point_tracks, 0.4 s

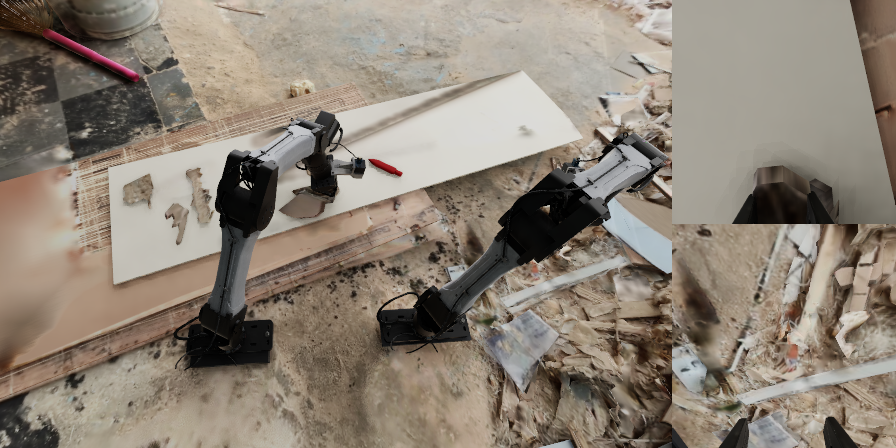R 531 -2 855, 0 48 88, 99 10 -5, 48. L -14 -100 1038, 25 45 86, 5 88 -47, 31. Camera 891, -1 -47 -88
0: (592.7, 195.4, 0.750)
1: (546.3, 221.9, 0.857)
2: (575.6, 224.7, 0.853)
10: (318.8, 164.4, 0.935)
11: (331.4, 196.6, 1.026)
12: (330.6, 181.8, 1.050)

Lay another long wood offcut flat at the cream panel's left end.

0: (592.7, 195.4, 0.749)
1: (546.2, 221.9, 0.857)
2: (575.7, 224.8, 0.853)
10: (316.2, 158.3, 0.912)
11: (329.3, 190.9, 1.005)
12: (328.6, 177.6, 1.026)
